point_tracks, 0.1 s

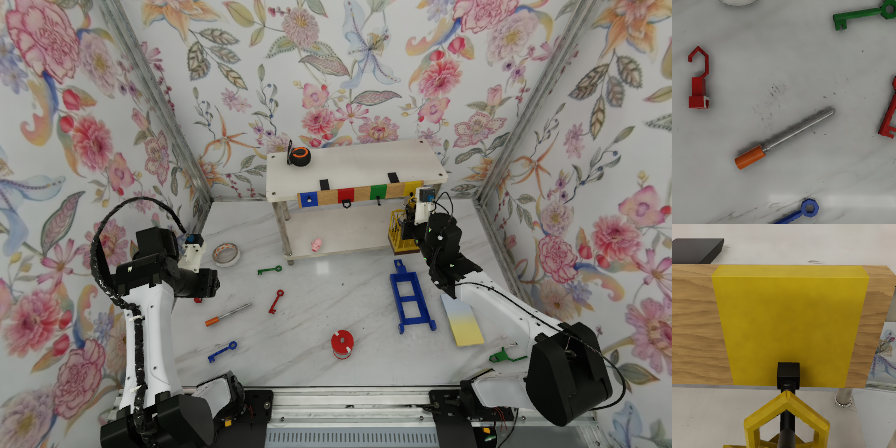R 211 -45 801, -13 -65 75, 99 -11 8, 15. L -336 155 727, 1 27 96, 100 -1 -1, 66. Camera 878, -1 -64 -77
0: (427.4, 237.5, 0.711)
1: (405.3, 208.6, 0.799)
2: (417.6, 207.3, 0.802)
10: (177.8, 281.7, 0.612)
11: (220.3, 285.1, 0.727)
12: (186.8, 285.5, 0.728)

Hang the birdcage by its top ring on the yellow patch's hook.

0: (426.2, 240.1, 0.720)
1: (407.1, 211.1, 0.809)
2: (414.0, 210.4, 0.811)
10: (177.7, 281.7, 0.612)
11: (220.3, 285.2, 0.727)
12: (186.6, 285.6, 0.728)
